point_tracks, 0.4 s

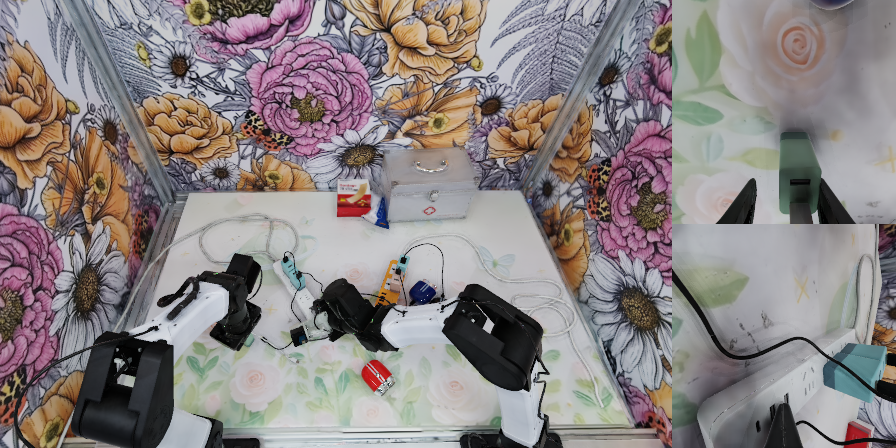R -49 211 928, -58 3 81, -29 -94 -18, 0. L -220 258 873, -8 58 81, 45 -70 55, 43. Camera 881, 0 -65 -76
0: (345.1, 318.3, 0.830)
1: (317.1, 313.4, 0.930)
2: (314.7, 306.1, 0.926)
10: (233.9, 315.5, 0.776)
11: (249.0, 323.9, 0.890)
12: (233.1, 347.3, 0.856)

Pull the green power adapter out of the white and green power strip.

0: (344.7, 317.1, 0.827)
1: (317.1, 313.7, 0.927)
2: (314.5, 306.3, 0.924)
10: (228.0, 302.9, 0.735)
11: (244.6, 314.0, 0.849)
12: (227.3, 338.2, 0.814)
